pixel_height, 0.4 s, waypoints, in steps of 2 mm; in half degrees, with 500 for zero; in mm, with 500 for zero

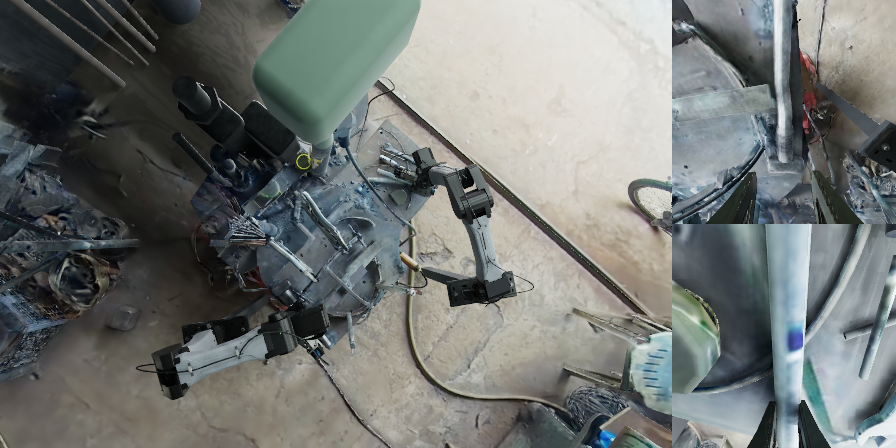R 310 1517 227, -1 100 -1, 35 1 94, 17. L -114 1109 -201, 4 100 -4, -76 1 -64, 42. Camera 2073, -1 100 5, 100 1 0

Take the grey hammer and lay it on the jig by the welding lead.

R420181279501476501485 L297317482500500500501
